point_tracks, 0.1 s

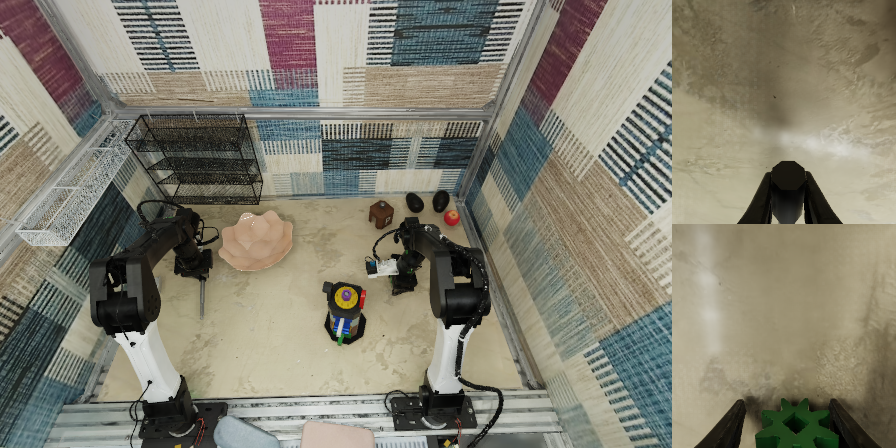R 182 189 982, -23 66 72, -2 -74 67, 60. L -417 161 975, -2 63 78, 97 -17 16, 20. Camera 893, -1 -64 -77
0: (409.0, 262.4, 0.896)
1: (395.7, 295.4, 0.956)
2: (391.9, 273.4, 1.009)
10: (189.3, 254.4, 0.881)
11: (209.3, 274.3, 0.978)
12: (196.0, 276.8, 0.972)

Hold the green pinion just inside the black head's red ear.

0: (409.2, 260.2, 0.893)
1: (395.2, 292.3, 0.956)
2: (391.6, 270.0, 1.007)
10: (189.3, 254.4, 0.881)
11: (207.1, 274.6, 0.977)
12: (198.1, 276.4, 0.973)
